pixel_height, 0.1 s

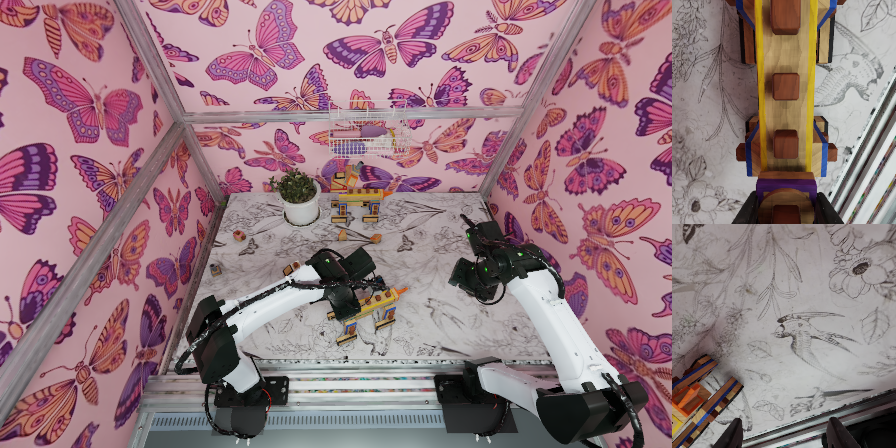R 323 701 338, -5 97 26, 86 17 -47, 48. L 21 757 301, 19 98 7, 34 1 -94, 30. Camera 908, -1 79 62, 100 2 0

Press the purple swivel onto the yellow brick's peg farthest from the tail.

R460285208500500500501 L343313130495498510470
